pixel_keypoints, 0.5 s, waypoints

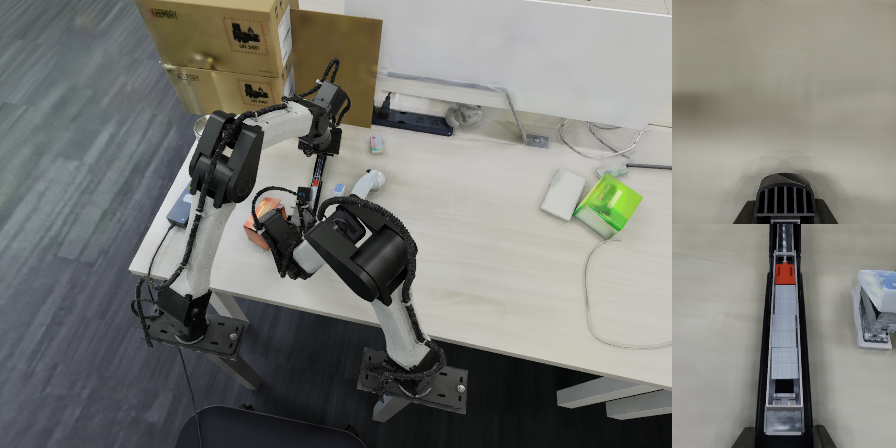R -67 -10 979, 13 -43 89, 99 12 -8, 29. L -34 -203 1075, 7 7 100, 99 14 -8, 27. Camera 855, 0 -50 -86

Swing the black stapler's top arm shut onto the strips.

R462529500469493499477495501 L480344426493371435478368434
